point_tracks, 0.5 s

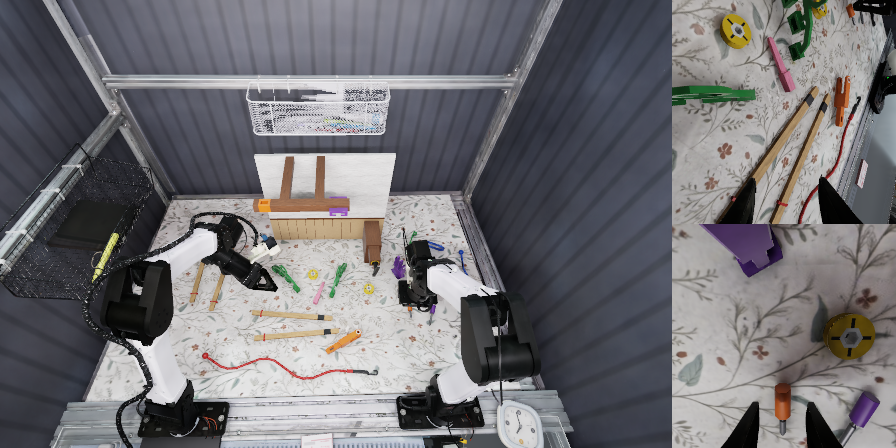R 221 226 926, 1 48 87, 100 1 -2, 30. L -185 175 885, 69 58 44, 51 5 -86, 40. Camera 891, 0 -64 -77
0: (420.2, 288.4, 0.821)
1: (402.4, 300.7, 0.926)
2: (419.6, 301.0, 0.925)
10: (234.8, 263.9, 0.833)
11: (273.8, 288.4, 0.859)
12: (266.9, 283.8, 0.911)

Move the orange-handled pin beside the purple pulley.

0: (419.1, 292.1, 0.833)
1: (401.6, 304.8, 0.937)
2: (418.5, 305.0, 0.936)
10: (234.8, 263.9, 0.832)
11: (273.9, 288.5, 0.859)
12: (266.8, 283.8, 0.911)
